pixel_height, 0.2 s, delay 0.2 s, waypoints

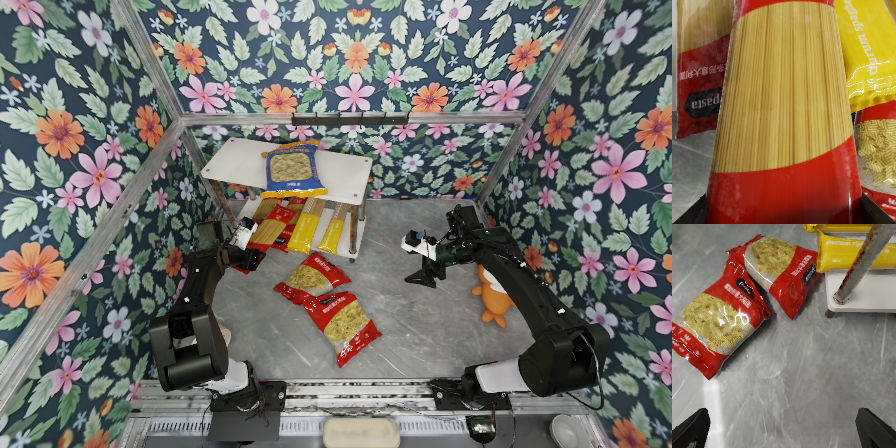R 207 681 400, -68 72 16, 23 1 97, 94. L -277 750 494, 30 73 62, 90 0 -43, 75. Camera 897, -1 78 63, 100 1 0

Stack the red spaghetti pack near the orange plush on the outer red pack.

R411265211500501500501 L252229127498479500460
